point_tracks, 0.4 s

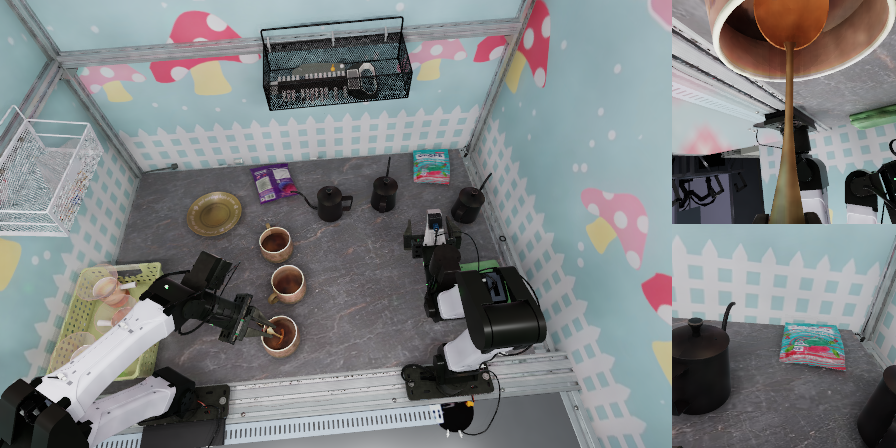R 242 -4 944, 3 -78 63, 99 -8 -14, 94. L -148 232 789, 76 46 46, 29 -88 39, 16. Camera 933, -2 -55 -84
0: (435.4, 261.2, 0.868)
1: (406.7, 224.3, 0.952)
2: (451.1, 220.8, 0.936)
10: (218.5, 311.4, 0.733)
11: (271.5, 322.0, 0.796)
12: (265.5, 338.5, 0.782)

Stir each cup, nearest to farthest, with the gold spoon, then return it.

0: (435.3, 261.2, 0.868)
1: (406.7, 224.3, 0.952)
2: (451.1, 220.8, 0.936)
10: (217.2, 310.7, 0.744)
11: (268.2, 325.0, 0.803)
12: (264.9, 333.9, 0.796)
